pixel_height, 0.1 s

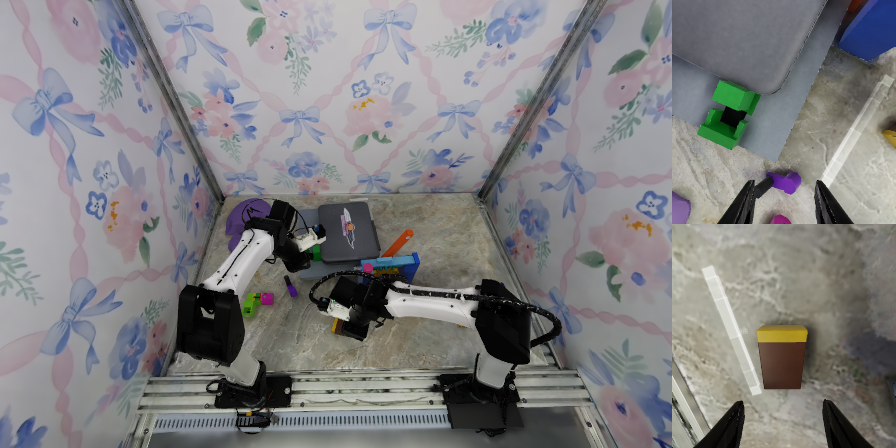R 42 832 279, -23 97 7, 29 0 96, 57. L -101 745 445, 35 92 20, 51 0 -86, 41. Camera 900, 0 78 62, 100 0 0

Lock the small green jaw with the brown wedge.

R350325063500500500501 L304261155500500500501
